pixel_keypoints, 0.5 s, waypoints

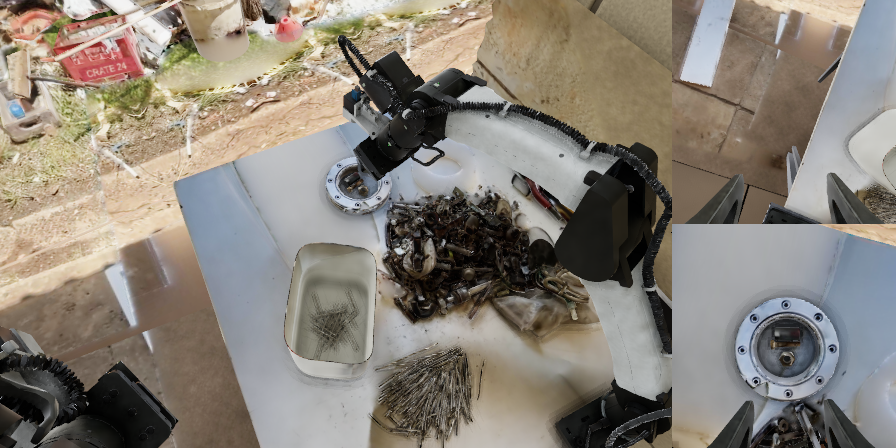R 69 -114 764, -27 20 94, 75 -57 34, 50. L -206 178 365, -34 18 92, 68 -63 37, 60. Camera 713, 0 -51 -86

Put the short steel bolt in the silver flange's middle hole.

R565365490523415492548388490 L235868500310743502227856497
